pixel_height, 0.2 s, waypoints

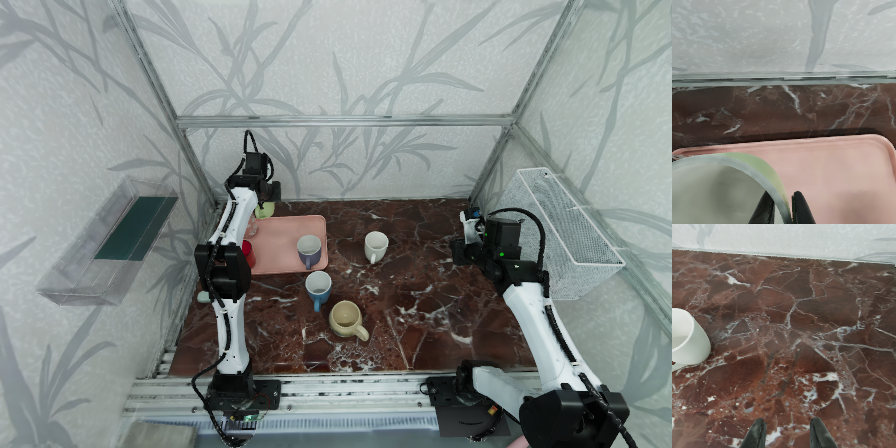R 348 646 465, -9 64 76, 99 0 11, 23. L -233 681 710, 1 76 65, 100 -2 0, 10. Camera 889, 0 77 64, 100 0 0

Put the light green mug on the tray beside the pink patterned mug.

R457244242500500500501 L272199178499500501490
